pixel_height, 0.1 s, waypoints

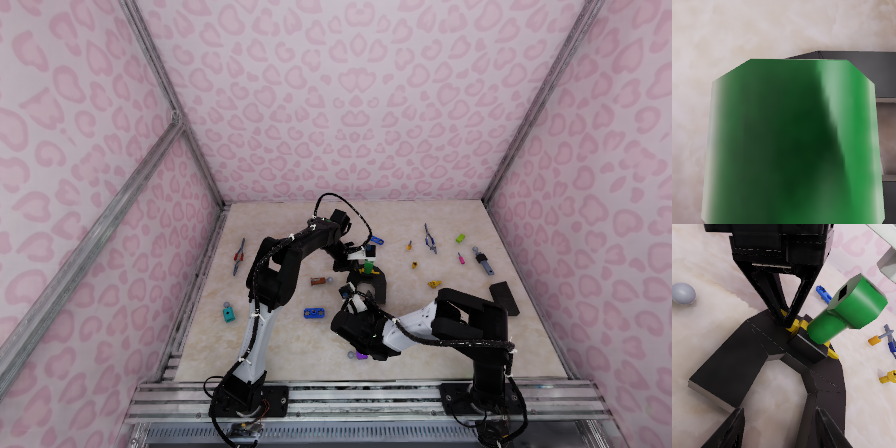R 75 826 407, 3 41 91, 84 -50 20, 45. L 61 836 517, 54 83 -10, -15 -2 -99, 10. Camera 872, -1 75 66, 100 1 0

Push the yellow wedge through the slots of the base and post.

R363298046500501500499 L356269035502501504490
